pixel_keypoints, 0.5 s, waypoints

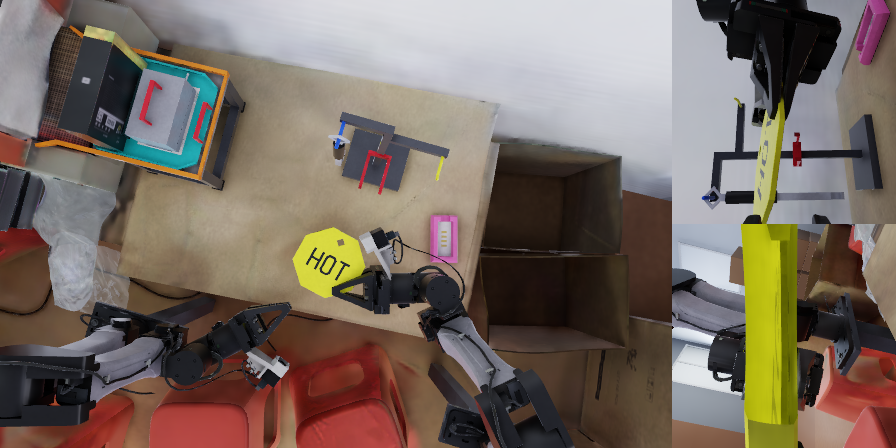R 5 122 840, -100 2 -2, -3 -18 98, 4. L -97 159 842, 88 -47 3, -1 5 100, 23. Camera 1010, 0 -6 -100

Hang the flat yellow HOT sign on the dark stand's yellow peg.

R621578476556564499557552484 L408621493471594503468580504
